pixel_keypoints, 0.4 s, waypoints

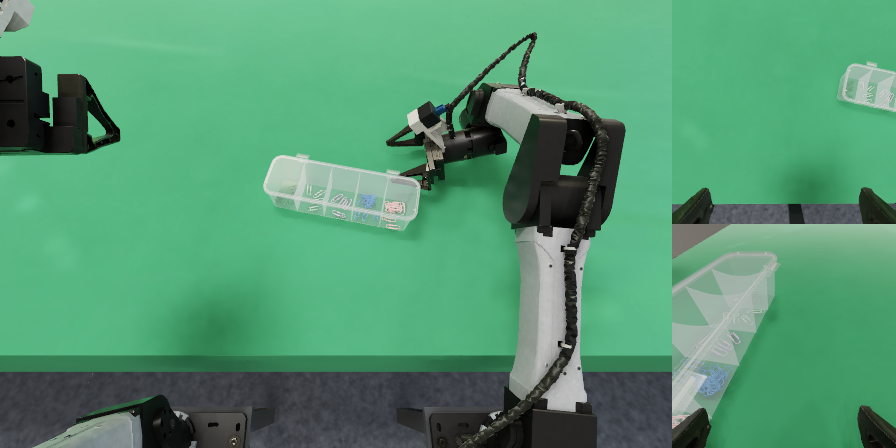R 118 -128 663, -95 17 26, -1 -87 50, 93. L -268 -88 322, 1 -2 100, 100 -1 -1, 93. Camera 568, 1 -46 -89

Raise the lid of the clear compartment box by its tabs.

R636356363567419369561346376
